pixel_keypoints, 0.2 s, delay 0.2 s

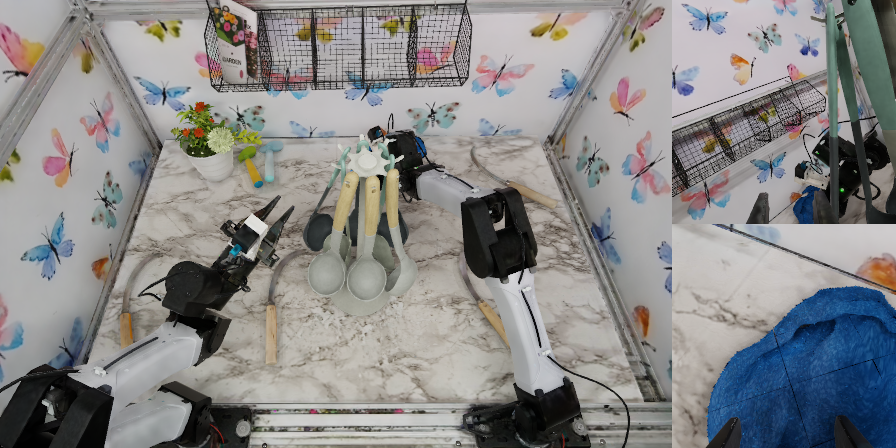R 104 -145 1062, -33 -20 92, 89 -41 23, 54. L -91 -30 664, 60 -79 12, 79 61 2, 22. Camera 835, -2 -56 -83

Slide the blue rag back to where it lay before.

R558430518525433518551415517 L400559500456486500434461500
